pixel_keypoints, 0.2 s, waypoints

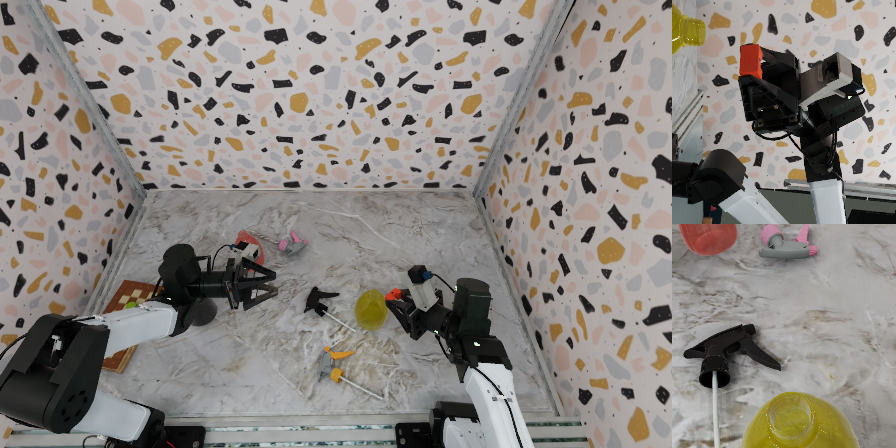R 133 168 788, -65 -21 73, 73 -44 52, 36. L -138 128 758, 100 0 6, 4 -72 -70, 53. Camera 874, 1 -65 -76

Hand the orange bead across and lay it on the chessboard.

R582616507524597462528587442 L380587488434571477439602490
